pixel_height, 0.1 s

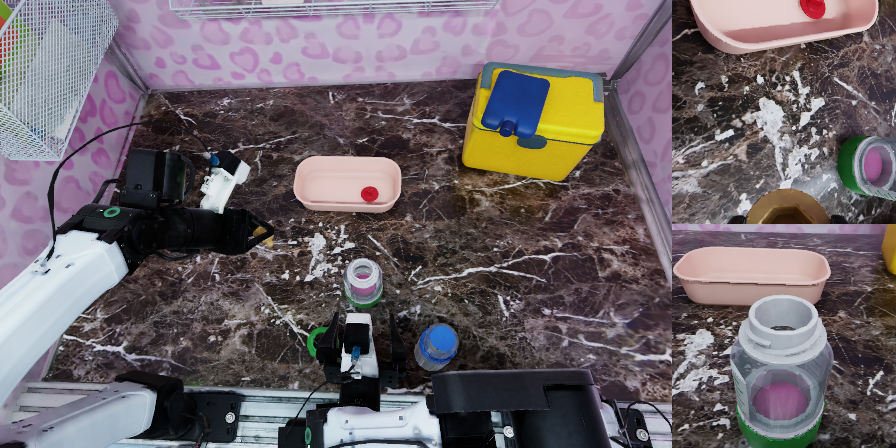R -7 619 146, 7 25 97, 100 -3 -7, 81. L -172 559 286, 58 74 33, 80 -46 -38, 36. Camera 699, -7 88 46, 100 8 0

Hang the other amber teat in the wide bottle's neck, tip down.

R364322081500500500499 L273228153516523501495
